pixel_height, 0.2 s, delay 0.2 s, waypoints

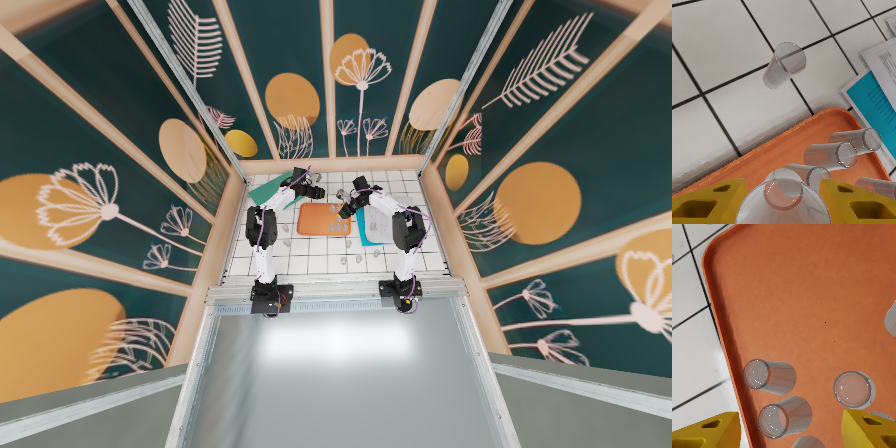R 11 821 535, -70 71 2, 35 33 87, 43. L -95 811 654, 61 68 40, 76 -38 -52, 32. Camera 946, -2 87 49, 100 2 0

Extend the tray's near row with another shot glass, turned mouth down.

R340209176498511532501 L321193184506499465487
